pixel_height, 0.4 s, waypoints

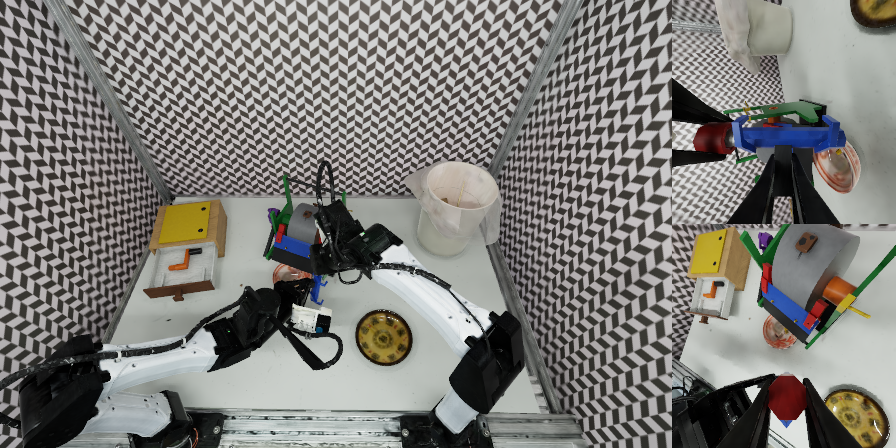R -43 656 421, -40 82 40, 90 27 34, 31. L -81 714 391, 51 34 79, -18 94 -29, 16. Camera 887, -1 78 63, 100 1 0

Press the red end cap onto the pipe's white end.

R322270208492498495469 L307280192504499494484
